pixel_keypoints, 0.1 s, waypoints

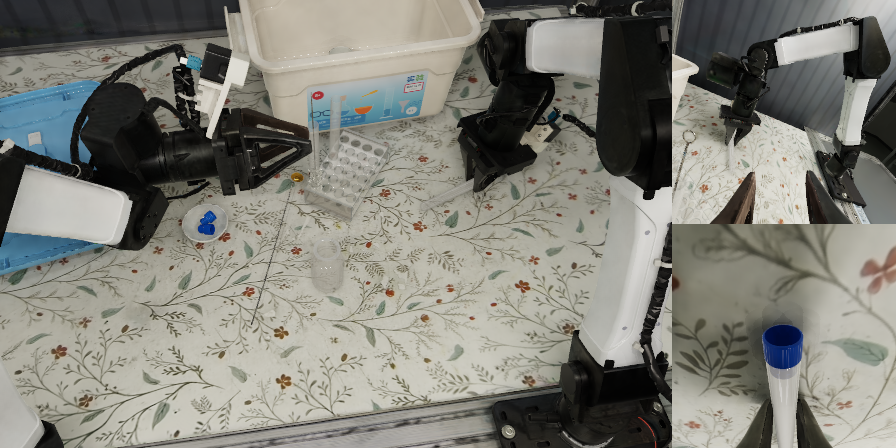R 212 -66 878, -14 60 79, 47 74 -48, 13. L -43 -94 664, 99 -14 5, 11 51 -85, 33. Camera 711, 0 -55 -84

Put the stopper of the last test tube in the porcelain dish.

R685306424640394428649409437 L385367384502324370499337399
